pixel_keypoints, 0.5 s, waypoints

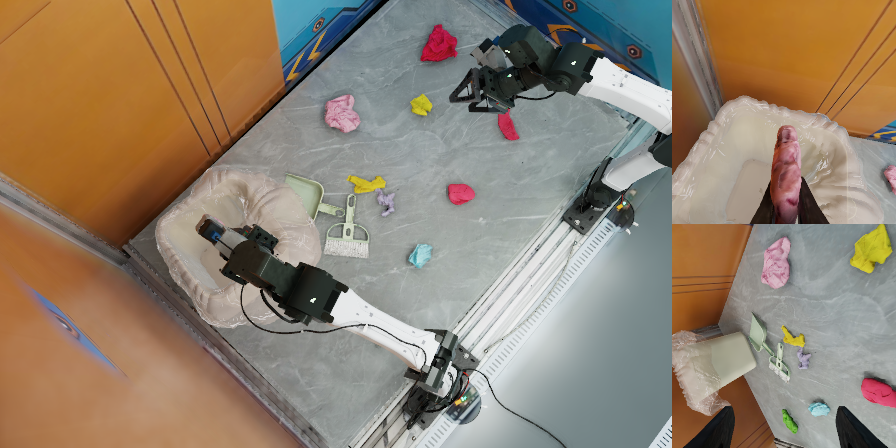R 277 -263 1279, -70 23 67, 71 14 69, 71. L -202 18 1080, -63 -45 63, 60 -80 3, 14. Camera 1410, 1 -26 -97

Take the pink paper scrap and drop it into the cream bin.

R677285500614309498640328502 L422564509392506510383526511
